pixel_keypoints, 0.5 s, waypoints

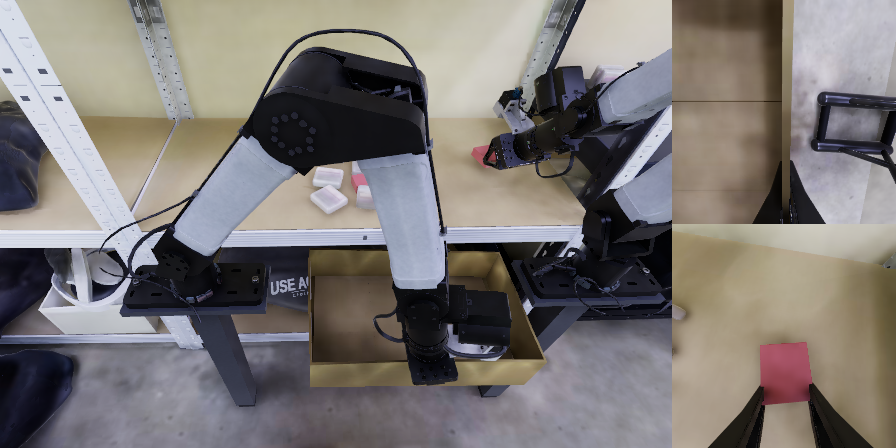R 348 -142 767, -20 8 98, 96 -18 21, 43. L 156 244 591, 21 69 69, 3 70 -71, 5. Camera 961, 2 -70 -72

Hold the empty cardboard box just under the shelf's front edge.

R701377500649406501670400499 L591652486594712494591695488
